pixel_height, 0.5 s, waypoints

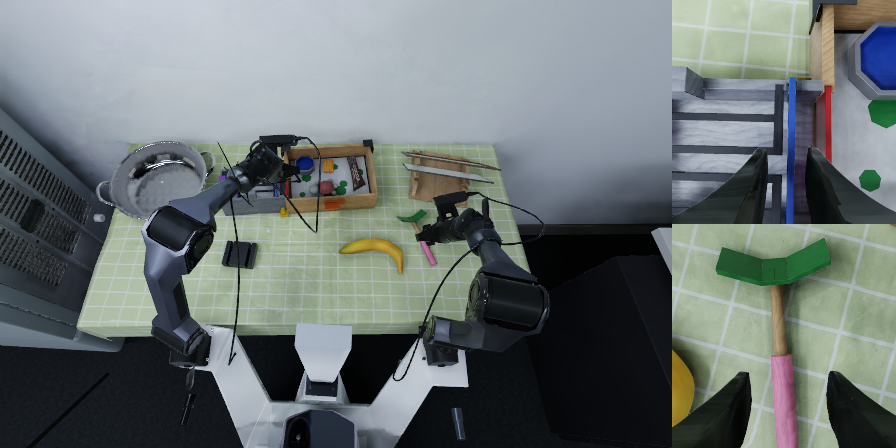R 281 861 422, -11 93 36, 97 2 26, 39. L -155 820 579, -5 89 46, 100 0 9, 20. Camera 938, 2 89 46, 100 -2 0

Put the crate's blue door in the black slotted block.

R431239068497492496501 L276177109500501499501
